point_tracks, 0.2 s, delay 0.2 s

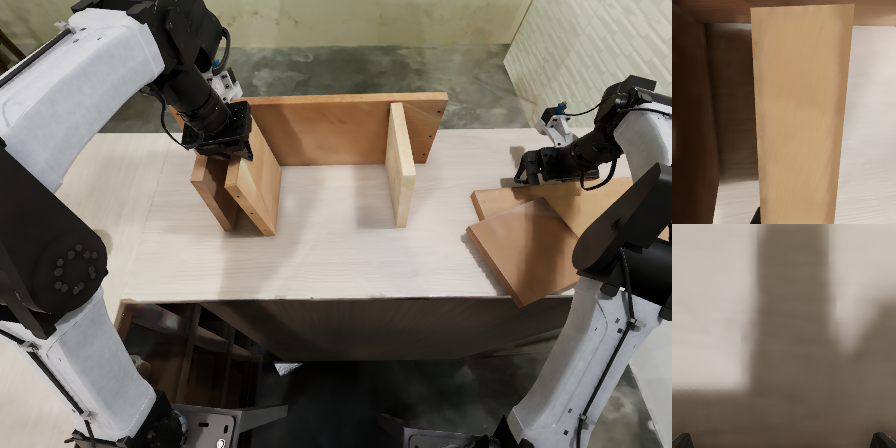R 437 -101 680, -4 19 98, 99 -8 6, 87. L -163 -119 549, 20 36 91, 98 -11 -17, 20. Camera 578, -1 -48 -88
0: (583.8, 154.2, 0.562)
1: (514.9, 179.0, 0.677)
2: (562.6, 175.2, 0.683)
10: (202.2, 107.9, 0.439)
11: (253.3, 154.0, 0.546)
12: (231.6, 157.4, 0.552)

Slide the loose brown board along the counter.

0: (577.3, 167.0, 0.576)
1: (510.8, 191.3, 0.689)
2: (557.4, 187.9, 0.696)
10: (202.2, 107.9, 0.439)
11: (247.8, 154.8, 0.547)
12: (237.0, 156.5, 0.551)
